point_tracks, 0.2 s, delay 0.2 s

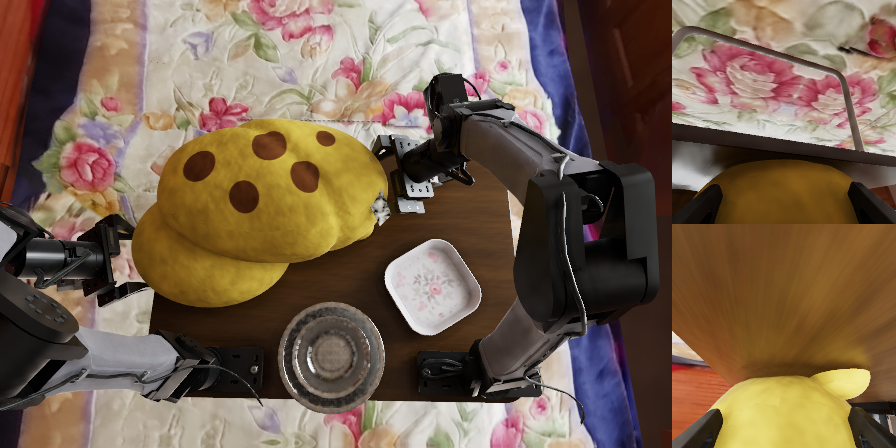R 78 -70 730, -59 27 76, 20 96 -18, 92. L -344 66 711, 46 11 88, -30 -91 27, 92. Camera 1187, -1 -27 -96
0: (429.5, 160.1, 0.638)
1: (372.2, 156.9, 0.740)
2: (385.6, 215.2, 0.720)
10: (70.8, 259.3, 0.606)
11: (136.2, 232.4, 0.726)
12: (147.1, 291.8, 0.696)

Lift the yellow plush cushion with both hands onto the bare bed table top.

0: (420.8, 169.8, 0.647)
1: (364.2, 168.3, 0.748)
2: (379.8, 225.5, 0.726)
10: (80.8, 265.2, 0.623)
11: (146.0, 238.3, 0.741)
12: (156.1, 296.6, 0.708)
